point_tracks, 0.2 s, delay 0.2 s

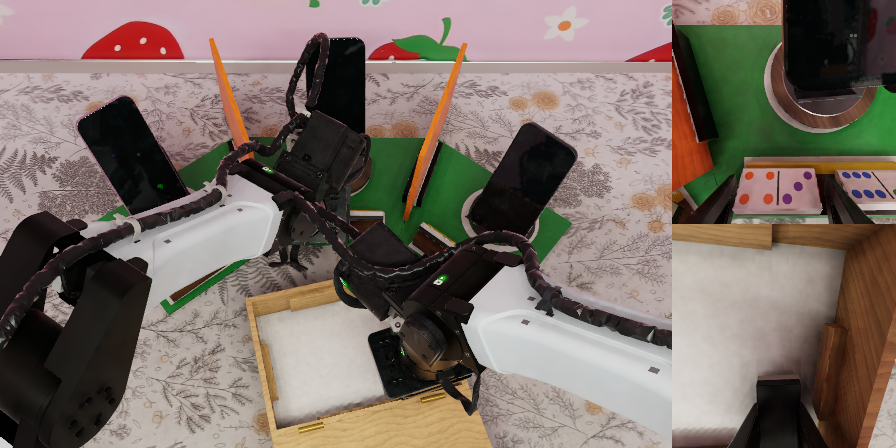R 88 152 733, 1 37 93, 95 -29 10, 27. L -37 -14 865, 3 -2 100, 100 2 -2, 64. Camera 759, 0 -53 -85
0: (431.6, 343.5, 0.621)
1: (397.9, 373.4, 0.730)
2: (439.1, 359.8, 0.735)
10: (298.7, 213.0, 0.745)
11: (339.6, 213.9, 0.864)
12: (273.0, 212.3, 0.866)

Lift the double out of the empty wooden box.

0: (432.4, 327.7, 0.588)
1: (400.5, 359.9, 0.698)
2: (436.3, 348.3, 0.702)
10: (295.9, 197.1, 0.717)
11: (341.5, 194.1, 0.834)
12: (273.3, 193.9, 0.838)
